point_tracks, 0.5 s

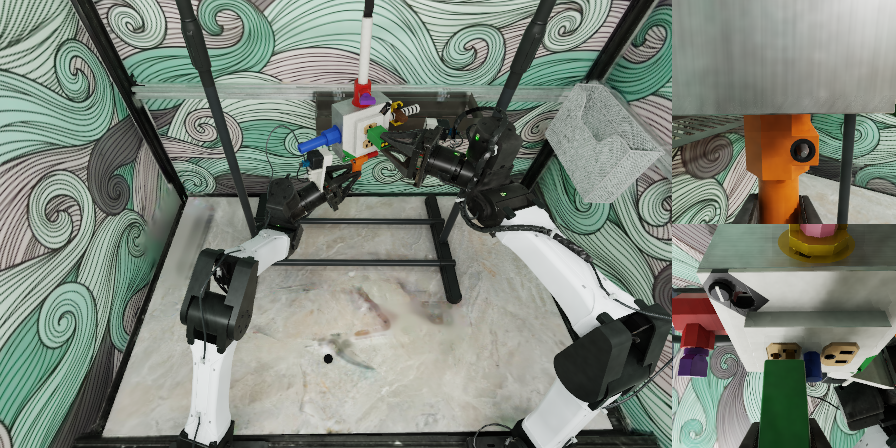R 97 -154 633, -86 -40 31, -2 64 77, 22. L 40 -123 785, 85 -52 10, 48 68 -55, 21. Camera 844, 1 -63 -78
0: (448.1, 164.9, 0.596)
1: (388.6, 133.7, 0.617)
2: (385.5, 151.8, 0.649)
10: (309.4, 197.7, 0.773)
11: (357.6, 176.8, 0.774)
12: (348.6, 166.5, 0.796)

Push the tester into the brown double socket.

0: (445.2, 165.3, 0.599)
1: (386.2, 137.7, 0.629)
2: (384.7, 146.3, 0.645)
10: (309.9, 197.5, 0.772)
11: (356.0, 174.2, 0.778)
12: (351.7, 169.1, 0.789)
